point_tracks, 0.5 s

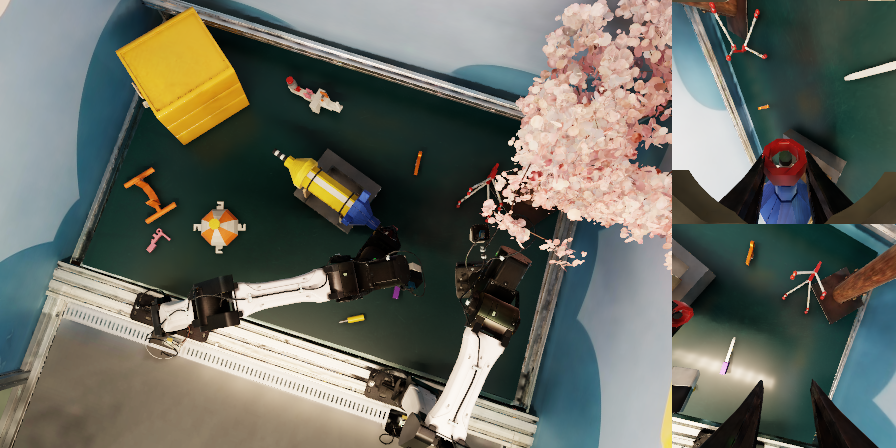R 300 91 1185, 9 -29 95, 99 -7 -12, 48. L 120 28 1283, 39 -50 77, -43 64 63, 42. Camera 1404, 0 -13 -99
0: (485.3, 288.4, 1.071)
1: (459.9, 267.1, 1.189)
2: (492.2, 265.2, 1.181)
10: (370.0, 264.8, 1.190)
11: (381.4, 244.4, 1.302)
12: (394.5, 227.7, 1.263)

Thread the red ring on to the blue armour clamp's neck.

0: (485.2, 288.3, 1.071)
1: (459.7, 267.2, 1.189)
2: (492.4, 265.2, 1.181)
10: (366.8, 262.7, 1.192)
11: (382.5, 237.1, 1.292)
12: (386.8, 231.6, 1.279)
